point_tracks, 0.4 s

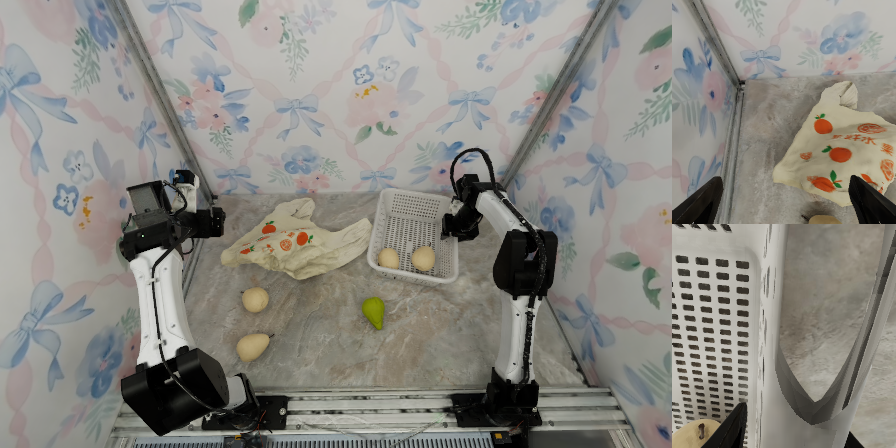R 385 45 1002, -5 53 85, 99 14 -3, 50. L -329 -21 742, 1 -24 97, 100 3 0, 91. Camera 865, -1 -64 -77
0: (466.0, 218.1, 0.901)
1: (440.7, 236.1, 1.004)
2: (461.6, 239.1, 1.001)
10: (177.9, 227.5, 0.626)
11: (225.7, 216.1, 0.742)
12: (180.7, 214.7, 0.743)

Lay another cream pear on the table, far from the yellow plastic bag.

0: (479.2, 200.5, 0.822)
1: (446.2, 216.9, 0.930)
2: (471.3, 223.6, 0.928)
10: (177.9, 227.5, 0.626)
11: (225.7, 216.1, 0.742)
12: (180.8, 214.7, 0.743)
